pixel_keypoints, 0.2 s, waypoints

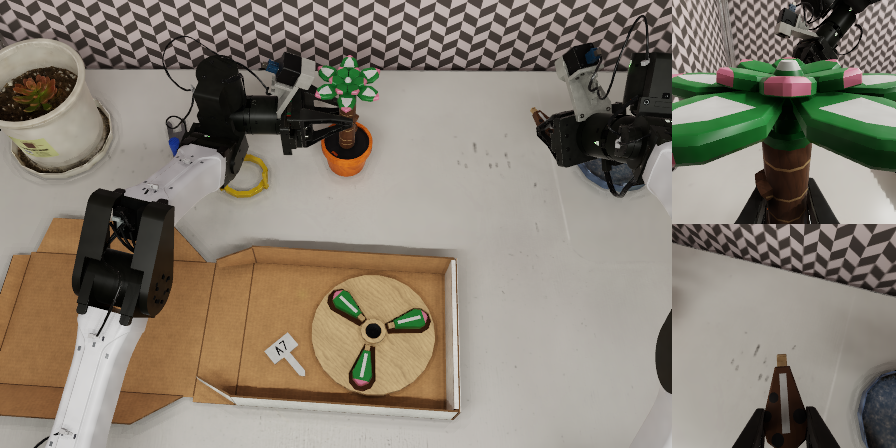R 309 -136 884, -30 -23 93, 93 -27 23, 27. L 12 -158 908, 100 2 -3, -3 88 -47, 25. Camera 851, 0 -46 -89

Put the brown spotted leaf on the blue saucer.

R794363502735354512759352503 L425340503506366500506319508
